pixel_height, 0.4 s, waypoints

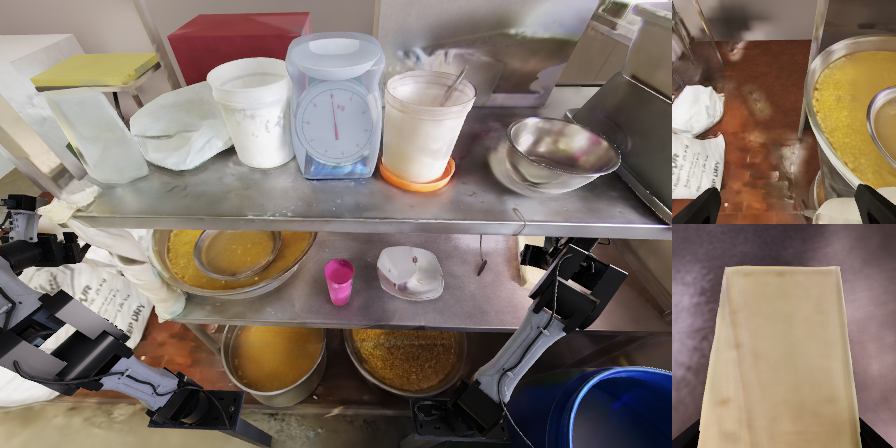R 636 782 547, 21 73 65, 95 2 -33, 76. L -621 486 413, 2 53 85, 100 1 -3, 92. Camera 810, -2 74 67, 100 3 0

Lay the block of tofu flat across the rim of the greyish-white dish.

R542249065507500496498 L071238324
